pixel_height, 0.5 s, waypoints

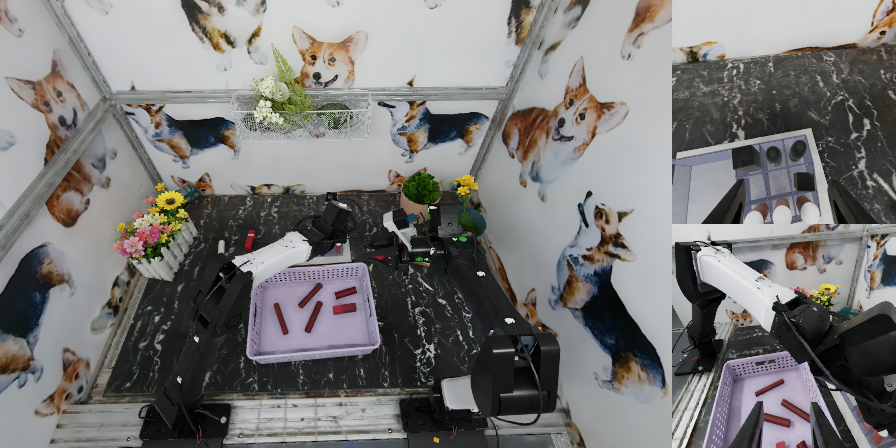R 73 598 417, -99 16 5, 6 5 100, 32. L -12 763 629, 9 61 79, 99 -1 -11, 58. Camera 889, 0 77 64, 100 0 0

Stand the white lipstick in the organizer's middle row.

R367251292500500500499 L262238095471482506501
